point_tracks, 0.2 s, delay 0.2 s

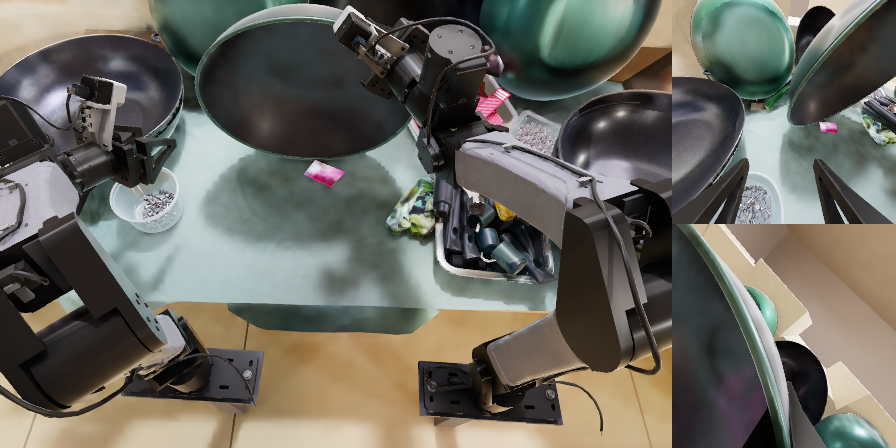R 50 -283 619, -45 -79 42, 61 -61 -50, 4. L -291 -135 678, 46 -48 74, 88 34 -32, 69. Camera 711, -1 -50 -86
0: (414.7, 81.6, 0.569)
1: (365.6, 34.4, 0.625)
2: (376.6, 20.2, 0.613)
10: (83.1, 167.9, 0.589)
11: (172.9, 146.5, 0.664)
12: (130.9, 130.8, 0.693)

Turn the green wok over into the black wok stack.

0: (449.7, 82.1, 0.594)
1: (401.0, 34.6, 0.649)
2: (411.2, 24.2, 0.641)
10: (113.2, 166.3, 0.613)
11: (193.9, 129.9, 0.667)
12: (149.6, 109.8, 0.690)
